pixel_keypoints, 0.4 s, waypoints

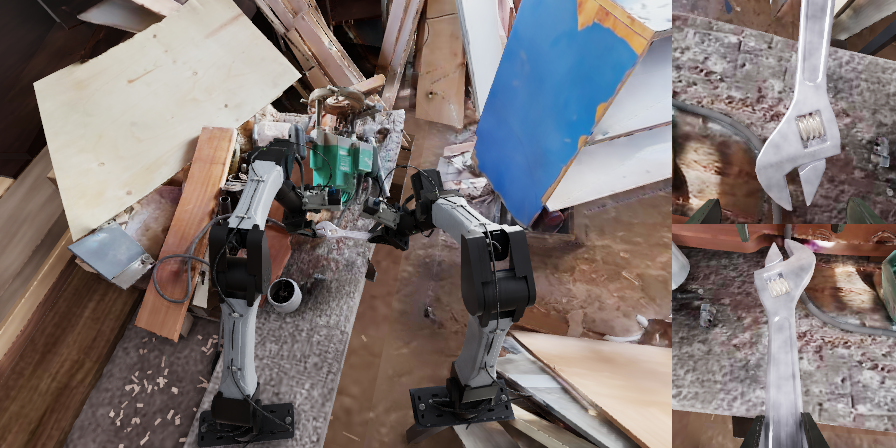R 92 30 1020, -72 28 64, 16 -82 55, 21. L -53 -3 1031, 48 52 71, -7 83 -56, 71. Camera 973, -2 -53 -85

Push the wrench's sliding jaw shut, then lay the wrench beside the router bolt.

R579498495537523498538512487 L457461505480522507485481502
